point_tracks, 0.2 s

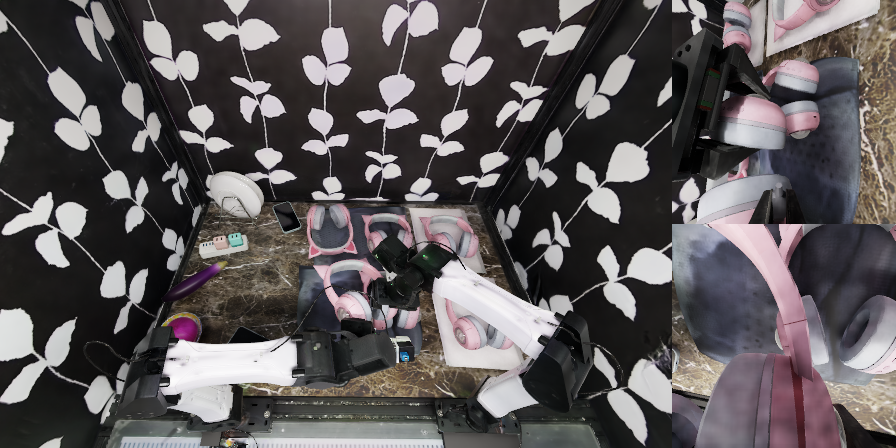R 129 207 776, -21 54 82, 98 12 18, 58. L 75 243 688, 40 -5 92, 1 100 4, 10. Camera 897, 2 -64 -77
0: (404.4, 286.9, 0.678)
1: (371.6, 302.7, 0.769)
2: (400.1, 304.8, 0.782)
10: (349.9, 352.9, 0.578)
11: (368.6, 336.4, 0.689)
12: (368.5, 323.4, 0.688)

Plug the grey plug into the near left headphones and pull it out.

0: (404.5, 285.7, 0.679)
1: (379.2, 300.9, 0.775)
2: (392.8, 302.0, 0.782)
10: (357.4, 361.2, 0.566)
11: (379.1, 344.0, 0.672)
12: (379.1, 335.1, 0.672)
